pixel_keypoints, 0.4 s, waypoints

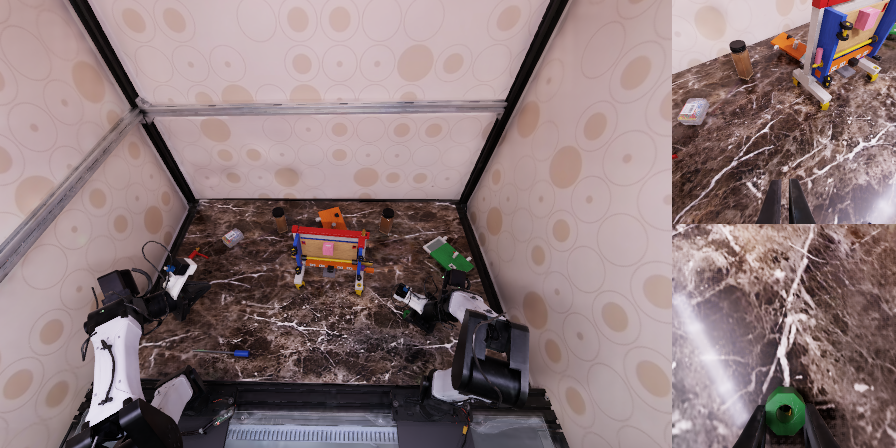R 231 282 889, -42 36 84, 53 -65 54, 25. L -349 167 761, 57 -20 80, 76 49 -42, 8. Camera 885, -1 -64 -77

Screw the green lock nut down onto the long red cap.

R604621470575632481578625466 L321622500371597502367590498
